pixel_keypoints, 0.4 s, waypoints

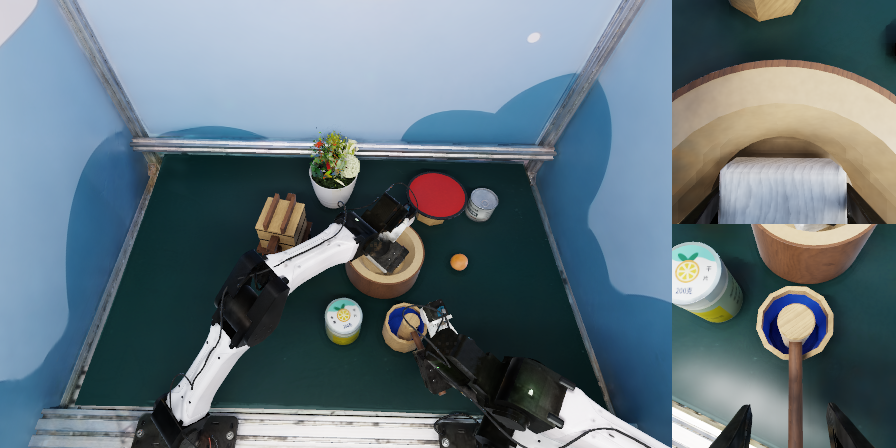R 182 247 751, -24 2 97, 93 -27 24, 51. L 129 64 970, 37 19 91, 68 61 -41, 74. Camera 901, 1 -56 -83

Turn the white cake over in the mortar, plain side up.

R626723511580698513609681508 L538528501558550509543530492
